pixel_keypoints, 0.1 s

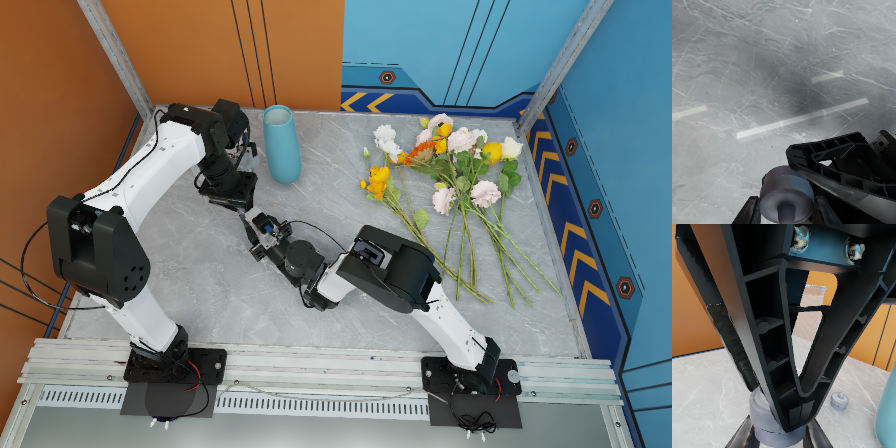R -194 -19 838, -68 -70 23, 74 -63 24, 25. L -201 -35 812, 13 51 85, 96 16 -24, 30. Camera 837, 2 -51 -86

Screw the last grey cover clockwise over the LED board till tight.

R448545499408492500415484493 L386424500415482498399472502
